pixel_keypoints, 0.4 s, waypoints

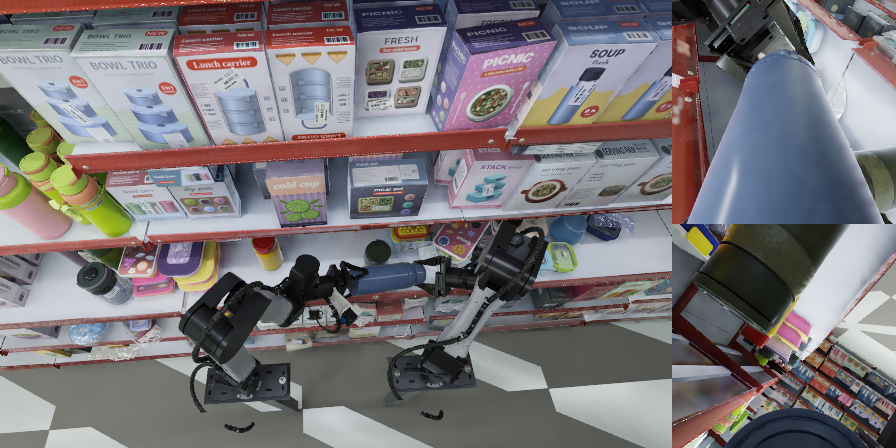R 238 143 1051, -85 -4 53, 1 99 10, 62. L 62 151 966, 89 -8 46, -28 69 67, 74. Camera 1181, -2 -50 -87

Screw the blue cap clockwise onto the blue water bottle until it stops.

R621585495578565497579598489 L482595500518595494528571506
